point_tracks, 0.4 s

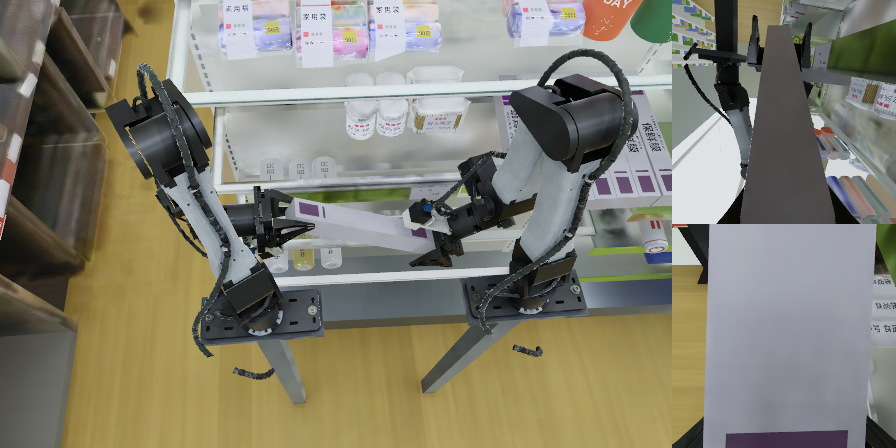R 150 36 1005, -78 36 51, -11 -88 46, 87. L -51 -14 883, 99 -7 16, -14 -82 55, 39. Camera 1132, 0 -44 -90
0: (467.2, 220.4, 0.944)
1: (416.6, 267.3, 0.981)
2: (407.2, 218.8, 1.030)
10: (236.3, 220.8, 0.864)
11: (304.6, 202.5, 0.899)
12: (308.4, 230.3, 0.866)

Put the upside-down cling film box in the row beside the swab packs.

0: (468.3, 223.0, 0.944)
1: (417.9, 270.2, 0.979)
2: (408.8, 222.2, 1.031)
10: (236.3, 220.7, 0.862)
11: (306.1, 211.8, 0.885)
12: (307.3, 221.1, 0.873)
